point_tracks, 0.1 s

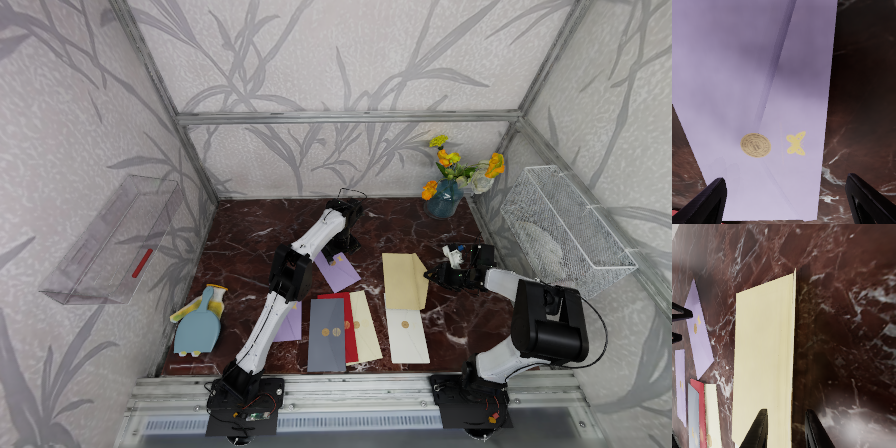R 317 176 932, -60 9 80, 74 44 51, 27. L 15 118 994, -1 64 77, 87 -37 32, 84. Camera 886, 0 -63 -78
0: (463.8, 278.6, 0.836)
1: (425.6, 273.7, 0.920)
2: (433.5, 278.4, 0.944)
10: (340.8, 236.6, 0.902)
11: (352.4, 251.0, 1.011)
12: (327.4, 262.8, 0.977)

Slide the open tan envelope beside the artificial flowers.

0: (459.8, 278.3, 0.849)
1: (423.3, 274.0, 0.937)
2: (430.6, 278.2, 0.957)
10: (340.8, 236.6, 0.902)
11: (352.5, 250.9, 1.011)
12: (327.3, 262.9, 0.977)
